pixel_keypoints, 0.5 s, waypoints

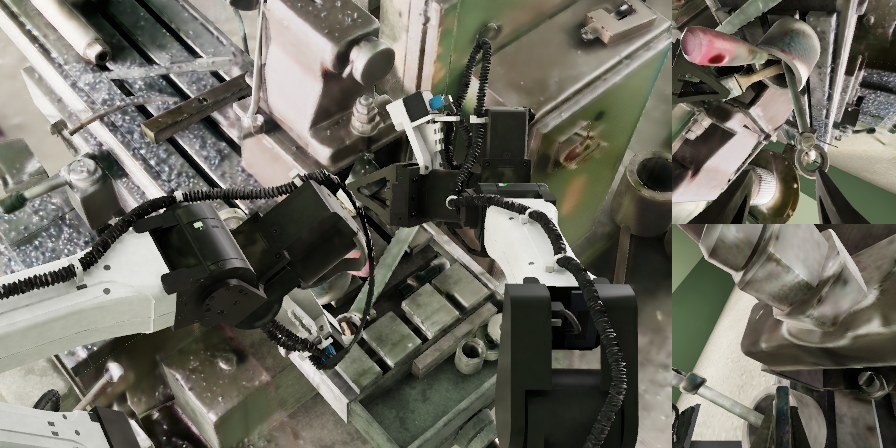R 28 -42 980, -86 -10 50, 51 -13 85, 10. L -68 23 847, 1 -17 99, -79 60 11, 46. Camera 891, 0 -58 -81

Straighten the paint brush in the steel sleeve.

R617457498518447502527445493 L421575500406565500461503500
